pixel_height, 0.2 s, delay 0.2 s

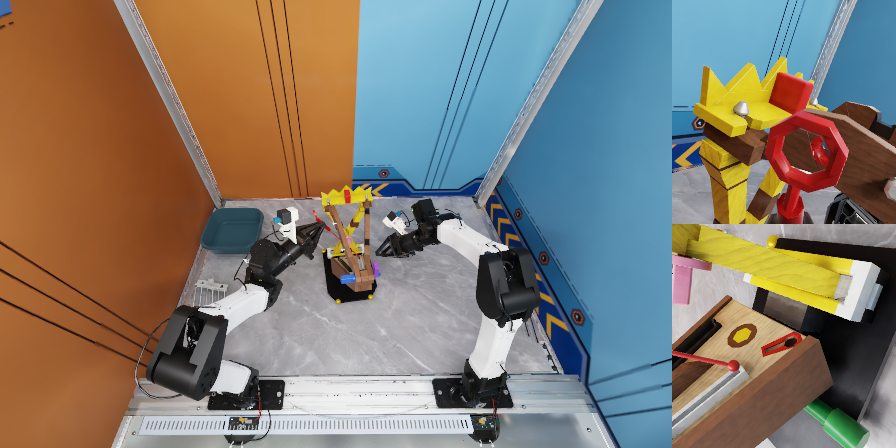R 139 755 509, -77 64 5, 61 71 36, 38. L -52 596 498, 72 -15 67, 61 -33 -73, 9. Camera 876, -1 76 64, 100 1 0

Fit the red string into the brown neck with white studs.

R382253121500500500501 L325224277510498502491
